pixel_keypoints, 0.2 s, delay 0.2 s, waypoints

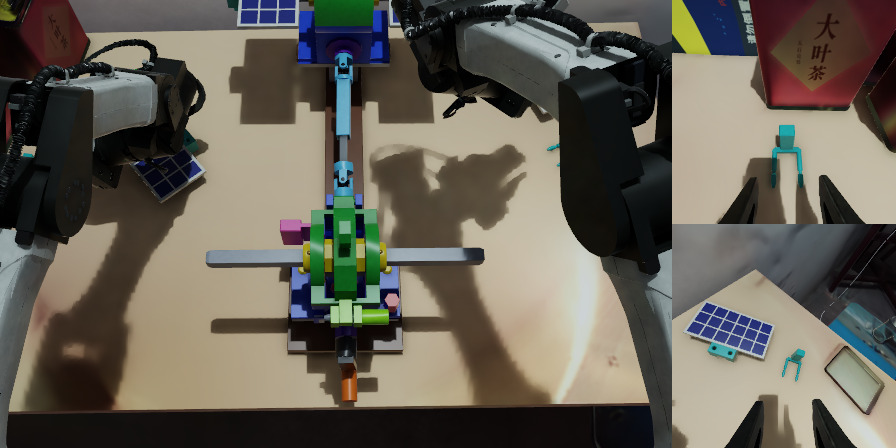R 244 -181 820, 71 -8 70, 60 58 -55, 34. L -380 -96 919, -89 10 45, 10 -91 41, 44. Camera 856, -1 -41 -91

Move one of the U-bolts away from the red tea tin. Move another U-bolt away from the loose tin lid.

R641364624693329587717376594 L291375499234365501221428499
